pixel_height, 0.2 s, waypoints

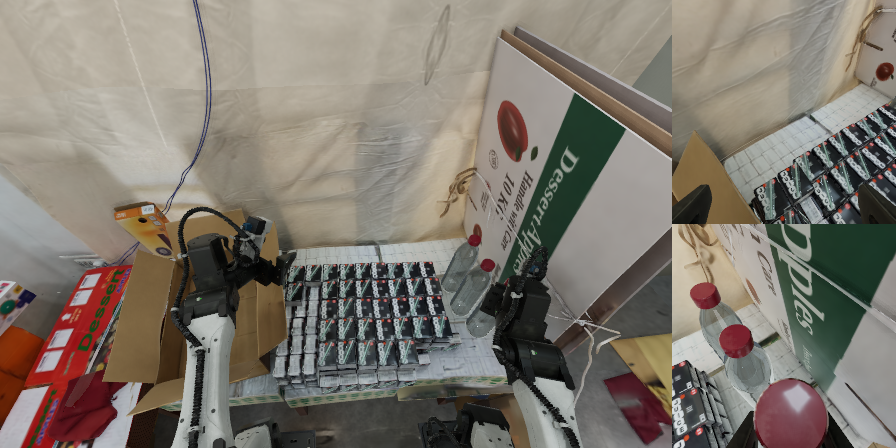R 389 614 325, 46 50 73, 85 -1 -52, 37. L -156 546 411, 49 36 79, 85 -1 -52, 93. Camera 916, -2 75 66, 100 2 0

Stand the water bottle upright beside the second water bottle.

R508292299498500500463 L277248370501500499501
